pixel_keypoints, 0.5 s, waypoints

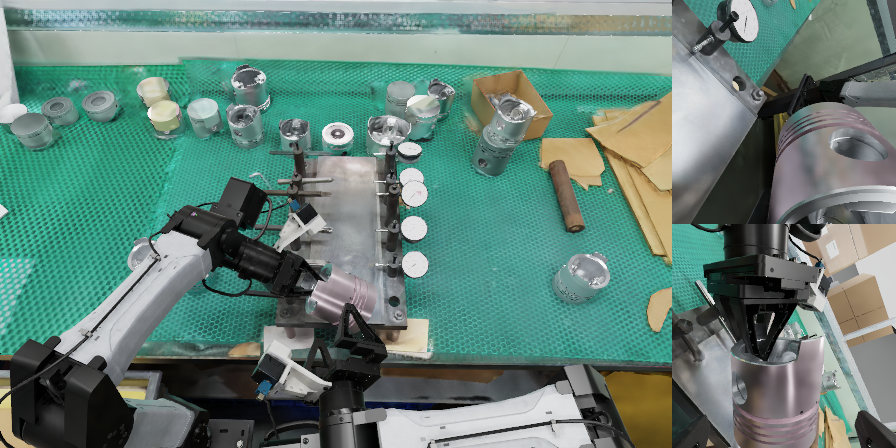R -3 152 591, -10 -69 71, 47 -66 -58, 94. L -24 105 676, 85 42 32, 32 5 -94, 12. Camera 857, 0 -56 -83

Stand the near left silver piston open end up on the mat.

R491712601482631590518576587 L419553500487597509484593492
